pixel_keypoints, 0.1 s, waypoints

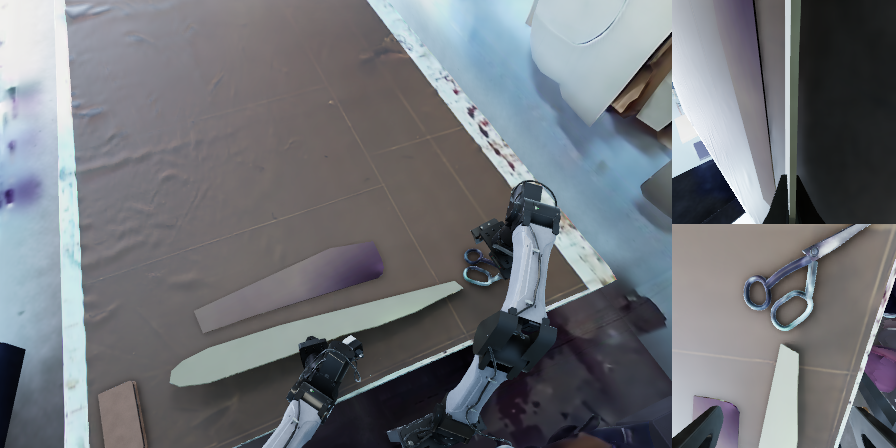R 391 82 949, 4 40 92, 44 82 -37, 91. L -63 299 963, -21 -29 93, 16 93 33, 2. Camera 1063, 0 -50 -86

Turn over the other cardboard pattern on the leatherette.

R672523500640519501668579499 L482722500473677497473670499
